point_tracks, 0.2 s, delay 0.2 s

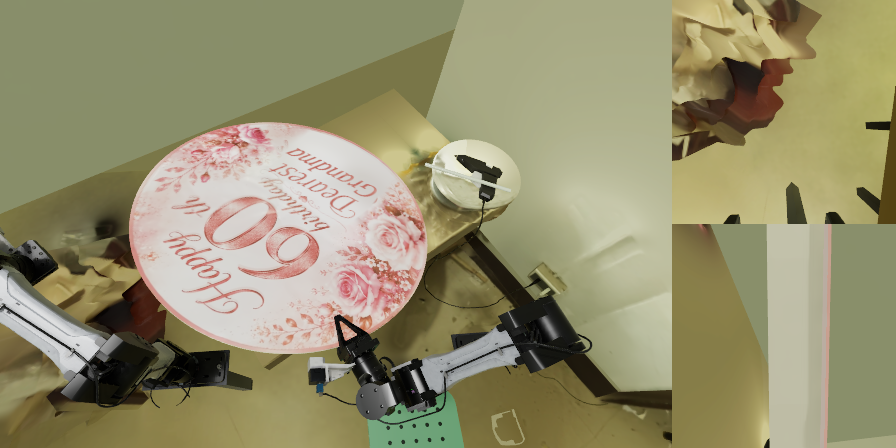R 7 209 774, -50 -74 45, 20 -61 -77, 6. L -598 91 722, -33 9 94, 72 -62 31, 40. Camera 1245, -1 -46 -89
0: (369.5, 372.6, 0.720)
1: (338.0, 323.6, 0.784)
2: (340.5, 318.6, 0.764)
10: (6.8, 271.0, 0.610)
11: (53.1, 259.5, 0.732)
12: (24.0, 279.1, 0.713)

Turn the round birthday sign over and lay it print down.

0: (402.0, 348.3, 0.589)
1: (363.8, 288.2, 0.647)
2: (371.3, 282.2, 0.637)
10: (6.9, 271.0, 0.609)
11: (53.3, 259.4, 0.732)
12: (23.9, 279.1, 0.713)
